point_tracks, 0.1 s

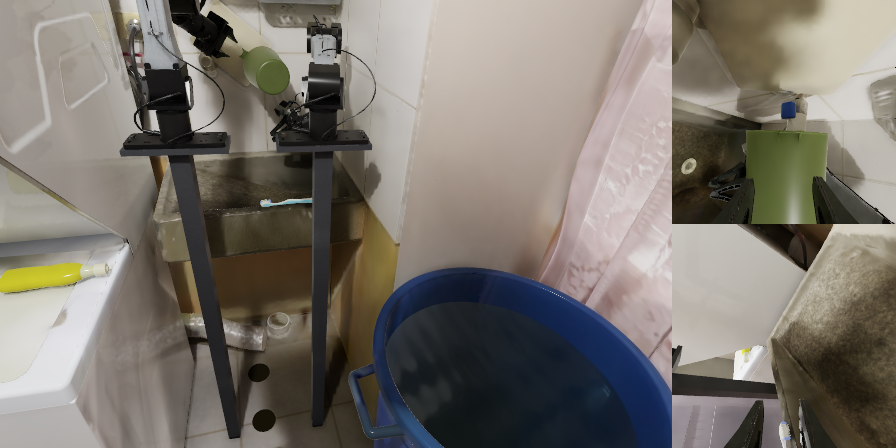R -195 -280 1195, -90 42 -13, 7 42 91, 27. L -307 -512 1083, 37 -1 93, 55 -81 -23, 43. Camera 550, 4 -84 -54
0: (309.1, 121.7, 1.211)
1: (273.4, 131.5, 1.174)
2: (276.5, 140.8, 1.217)
10: (200.6, 27.1, 0.972)
11: (235.2, 37.1, 1.076)
12: (224.7, 56.9, 1.091)

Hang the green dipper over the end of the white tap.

0: (309.1, 121.7, 1.211)
1: (273.4, 131.4, 1.174)
2: (276.6, 140.8, 1.217)
10: (196.6, 28.1, 0.949)
11: (233.1, 38.4, 1.052)
12: (221.9, 58.8, 1.067)
